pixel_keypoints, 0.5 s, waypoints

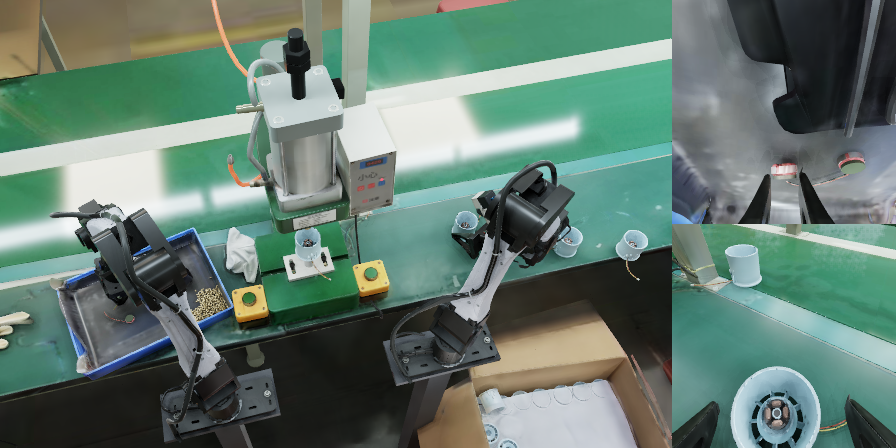R 309 1 1443, -63 -29 73, 71 -58 38, 89. L -469 157 1340, -20 67 71, 53 69 -50, 18. Camera 1215, 0 -58 -82

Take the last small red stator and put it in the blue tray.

R671527507612524504644483508 L282556499285613503282603496
